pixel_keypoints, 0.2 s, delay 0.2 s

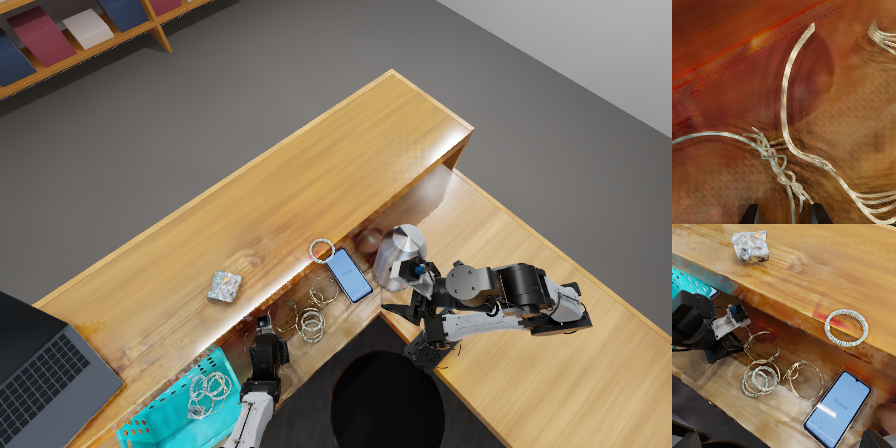R 115 134 724, -83 3 56, 27 -86 44, 79. L -192 342 1035, -13 -20 97, 98 -15 10, 27. Camera 1092, 0 -45 -89

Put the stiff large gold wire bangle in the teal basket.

R613603500550632498560562502 L434705502442670501432671504
